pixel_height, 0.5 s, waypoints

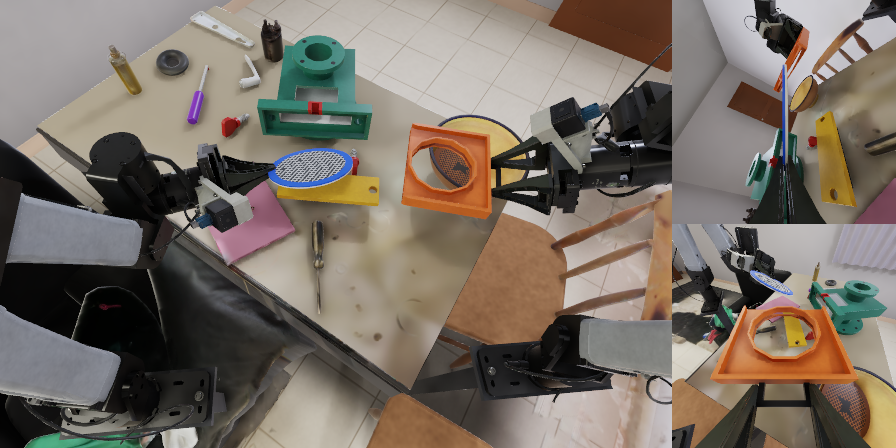R 252 402 293, -87 46 18, 19 -2 98, 52. L -84 429 313, 95 2 32, 14 88 -46, 4. Camera 605, 4 89 46, 100 -4 0

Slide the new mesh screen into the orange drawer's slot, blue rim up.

R499176203500500500460 L293151193550502514496
